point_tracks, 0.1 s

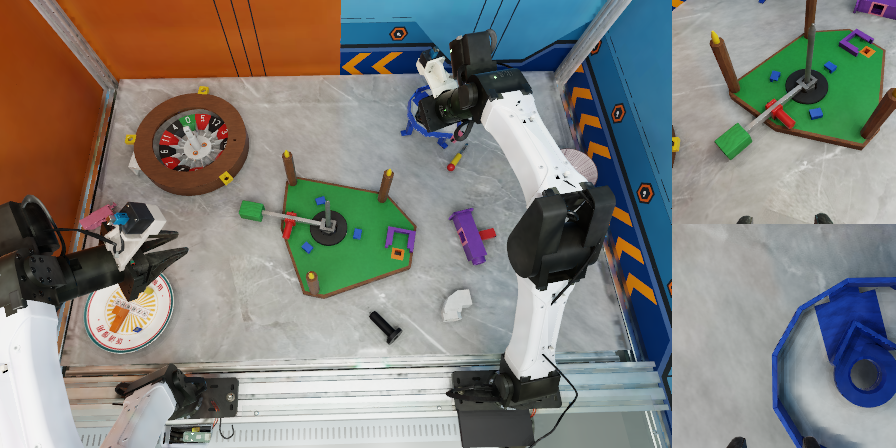R 192 -232 841, -26 -10 96, 90 -38 20, 24. L -245 31 605, 66 -26 71, 58 77 -26, 27. Camera 837, 0 -36 -93
0: (457.3, 104.3, 0.726)
1: (417.3, 118.4, 0.837)
2: (435.1, 111.7, 0.846)
10: (88.7, 270.6, 0.520)
11: (182.6, 256.1, 0.599)
12: (168.1, 232.1, 0.611)

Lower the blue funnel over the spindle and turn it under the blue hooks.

0: (456.5, 103.5, 0.727)
1: (416.9, 117.2, 0.838)
2: (434.9, 110.5, 0.847)
10: (83.9, 280.0, 0.519)
11: (179.3, 255.1, 0.586)
12: (163.5, 232.6, 0.600)
